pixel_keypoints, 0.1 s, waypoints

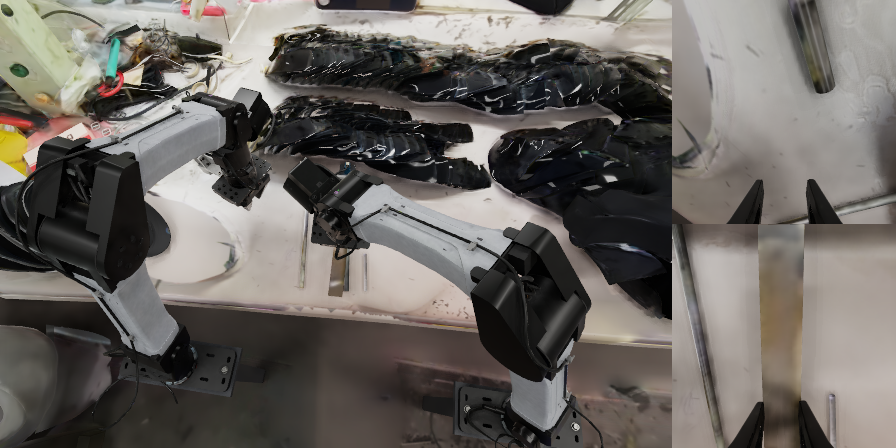R 12 20 730, 1 17 99, 99 11 -3, 26. L -175 -50 768, 0 45 89, 55 -75 38, 32. Camera 733, -1 -41 -91

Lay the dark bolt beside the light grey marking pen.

R479491538476506532493508532 L380387524403419525392454523
